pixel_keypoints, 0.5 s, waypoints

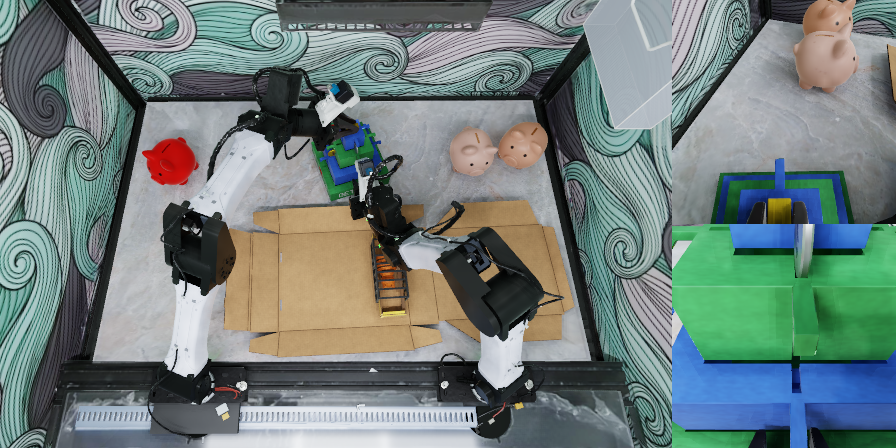R 58 -104 928, -30 -66 69, 95 -30 12, 20. L 33 -216 839, 84 -10 53, 32 88 -35, 12. Camera 893, 0 -35 -94

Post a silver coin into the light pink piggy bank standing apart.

R544485487522440489529436486 L467352500516360503514350498
